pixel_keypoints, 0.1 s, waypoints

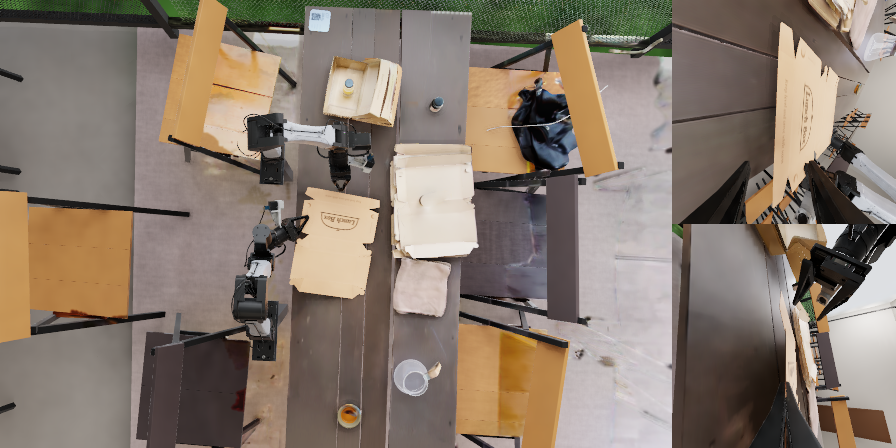R -104 -19 1912, 80 -53 29, 41 11 -91, 1. L 13 -141 1892, 2 70 72, 10 71 -69, 60. Camera 1987, 0 -3 -100

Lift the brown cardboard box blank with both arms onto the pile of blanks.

R441521500469491498470492502 L504405508507459506504433509
